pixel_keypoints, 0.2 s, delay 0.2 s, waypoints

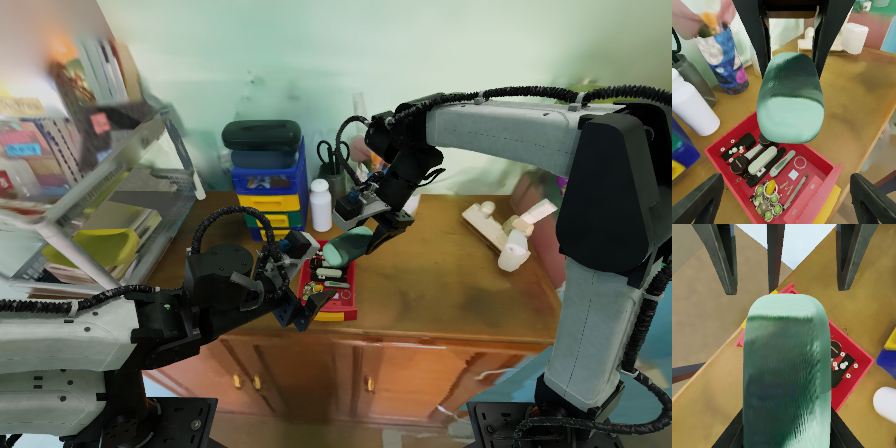R 46 30 546, -47 78 42, -61 -63 48, 46. L -40 88 517, 69 -19 70, 63 62 -46, 92. Camera 564, -1 -70 -72

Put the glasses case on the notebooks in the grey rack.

R560444499529531517522519478 L433592497516589472475519483
